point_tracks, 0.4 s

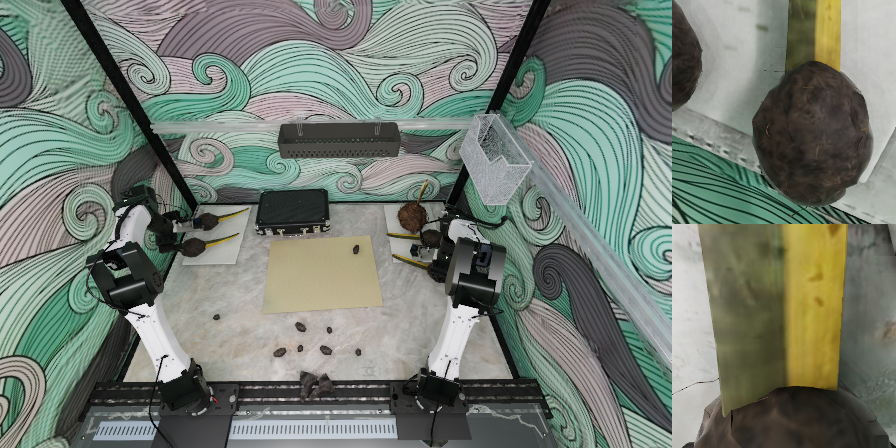R 366 169 966, 9 68 73, 42 -69 59, 67. L -550 47 970, 0 36 93, 26 90 -35, 93. Camera 880, -1 -65 -76
0: (447.6, 251.4, 0.879)
1: (438.0, 282.3, 0.941)
2: (442.8, 262.6, 0.992)
10: (159.4, 225.2, 0.858)
11: (180.8, 252.3, 0.950)
12: (178.6, 222.9, 0.989)

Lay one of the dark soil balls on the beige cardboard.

0: (448.7, 242.5, 0.843)
1: (438.5, 274.7, 0.906)
2: (444.0, 255.8, 0.954)
10: (162.0, 227.8, 0.867)
11: (183.1, 255.9, 0.954)
12: (181.6, 227.2, 0.999)
